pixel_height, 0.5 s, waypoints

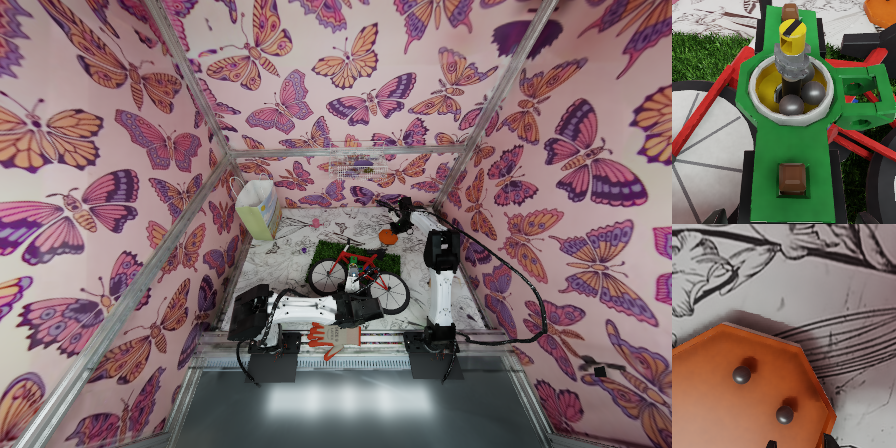R 313 839 638, -9 95 28, 94 -1 34, 19. L 49 728 295, 8 56 83, 99 2 -11, 58. Camera 883, -1 77 64, 100 2 0

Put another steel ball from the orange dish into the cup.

R393234019497499500501 L352283142497502499501
